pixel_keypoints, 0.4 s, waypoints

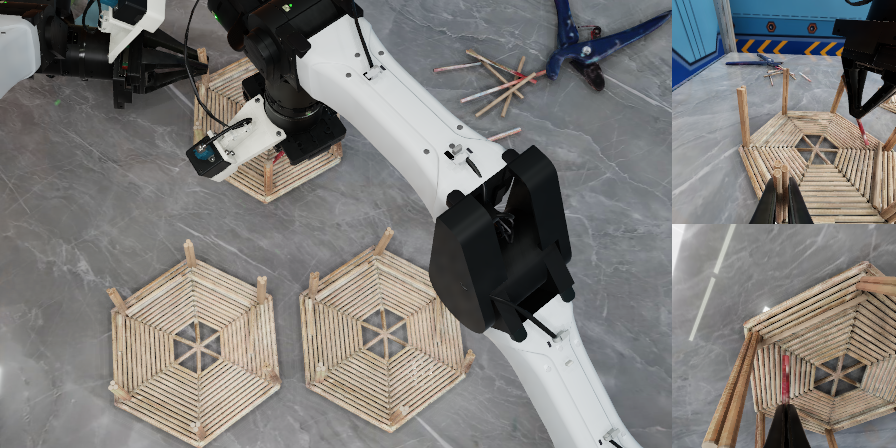R -49 -91 909, -8 29 95, -53 -82 21, 4. L -157 -182 937, 97 7 22, 2 93 -37, 9. Camera 875, 5 -35 -94

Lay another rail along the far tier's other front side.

R454319524467396522458376522 L254244500362275501363247499
